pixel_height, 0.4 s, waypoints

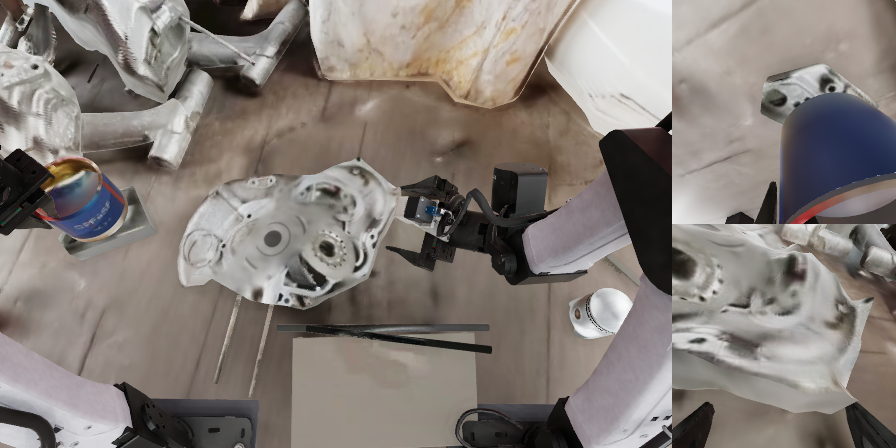R 105 623 260, -79 48 37, 26 -28 92, 92. L -405 549 230, 3 100 -2, 59 0 81, 10. Camera 684, 0 93 37, 100 0 0

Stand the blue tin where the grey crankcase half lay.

R401219062500500500500 L041214146502500503490
